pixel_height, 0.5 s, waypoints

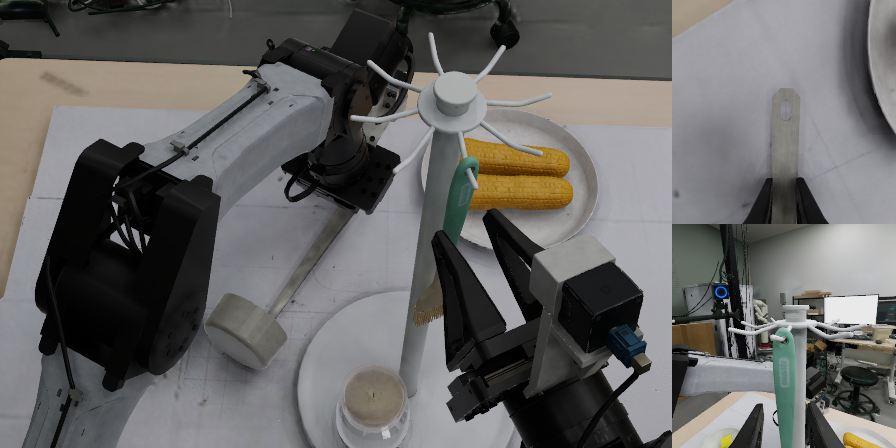R 81 463 286, -43 -21 88, 90 3 44, 33. L 16 800 552, 13 97 22, 86 0 -52, 18. Camera 818, 0 84 54, 100 0 0

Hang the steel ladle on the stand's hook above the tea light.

R469247347499500497501 L350201009497500501482
